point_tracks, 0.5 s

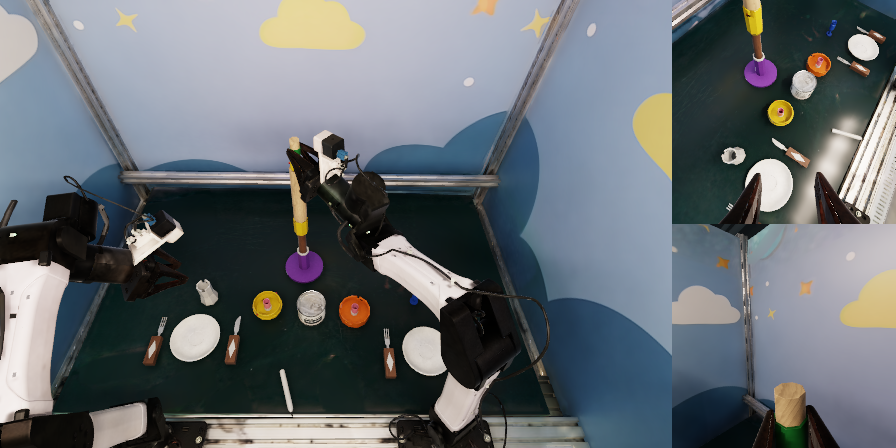R -79 -144 704, -68 -71 16, 69 -56 46, 21. L -301 91 667, 60 21 77, 54 60 -59, 42. Camera 885, 2 -64 -77
0: (337.6, 193.8, 0.685)
1: (288.8, 156.7, 0.695)
2: (304.2, 147.1, 0.714)
10: (106.9, 264.6, 0.574)
11: (181.5, 283.7, 0.649)
12: (172.5, 261.5, 0.685)

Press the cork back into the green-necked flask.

0: (338.2, 195.7, 0.694)
1: (291.2, 158.9, 0.707)
2: (302.4, 151.7, 0.721)
10: (107.0, 264.7, 0.574)
11: (181.6, 284.0, 0.648)
12: (172.5, 261.5, 0.685)
